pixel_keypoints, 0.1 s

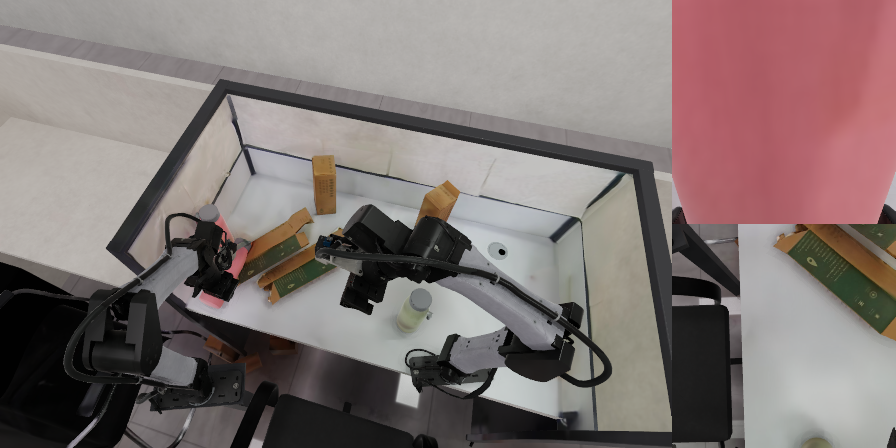R 32 114 716, -43 35 83, 30 -81 50, 91. L -328 180 988, -7 49 87, 94 33 -11, 82. Camera 982, -1 -50 -86

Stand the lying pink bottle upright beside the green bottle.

R549559491507623488523544493 L371574500397607500366589499
